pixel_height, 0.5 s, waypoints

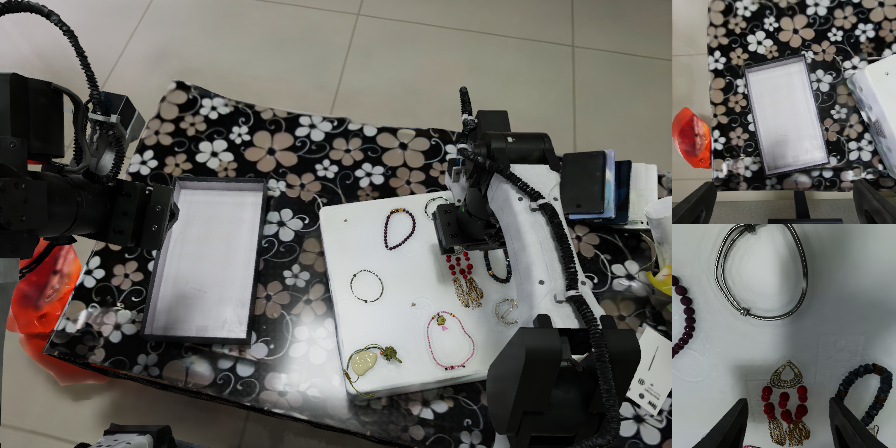R 198 682 305, 0 100 0, 99 0 11, 58. L -239 489 272, 10 87 48, 97 2 -23, 94. Camera 812, 0 89 45, 100 0 0

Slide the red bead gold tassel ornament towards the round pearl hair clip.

R458253106498499501501 L133205323
